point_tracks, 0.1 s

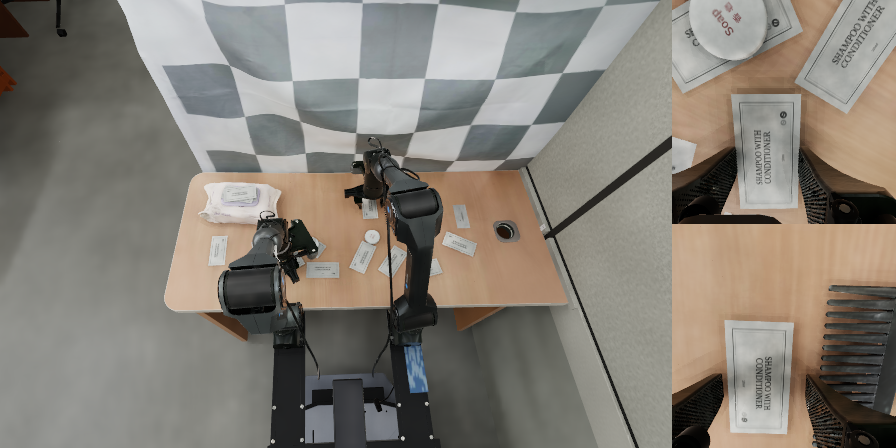R 110 -64 1073, 2 47 88, 100 -8 2, 61. L -143 114 976, 0 45 89, 50 77 -39, 46. Camera 940, 0 -46 -89
0: (374.1, 181.7, 0.967)
1: (358.2, 204.7, 1.072)
2: (383.8, 202.7, 1.074)
10: (279.8, 247.4, 0.869)
11: (291.1, 273.5, 0.963)
12: (281.0, 254.6, 0.989)

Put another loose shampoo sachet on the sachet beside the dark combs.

0: (387.2, 178.8, 0.925)
1: (369.7, 204.9, 1.027)
2: (395.5, 199.1, 1.035)
10: (289.6, 234.0, 0.847)
11: (301.0, 259.4, 0.945)
12: (289.3, 245.2, 0.964)
